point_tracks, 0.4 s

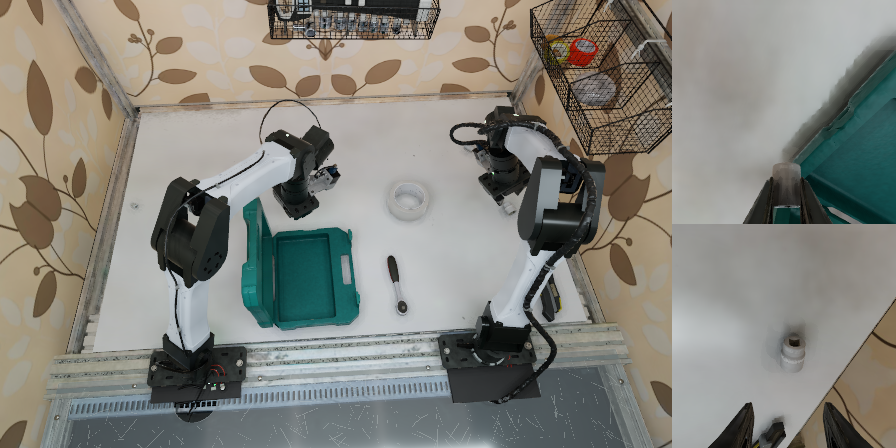R 416 -68 1001, 38 48 79, 85 -51 -10, 46. L -98 -33 965, -11 38 92, 58 77 -26, 19. Camera 917, 0 -49 -87
0: (504.5, 167.0, 0.906)
1: (495.1, 202.9, 1.004)
2: (519.2, 188.9, 0.998)
10: (294.8, 186.2, 0.855)
11: (298.6, 216.5, 0.960)
12: (289.5, 203.8, 0.970)

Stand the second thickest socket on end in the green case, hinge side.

0: (504.5, 167.0, 0.906)
1: (494.9, 202.9, 1.004)
2: (519.3, 188.8, 0.998)
10: (300.6, 221.7, 0.833)
11: (293.8, 256.3, 0.924)
12: (288.3, 243.4, 0.938)
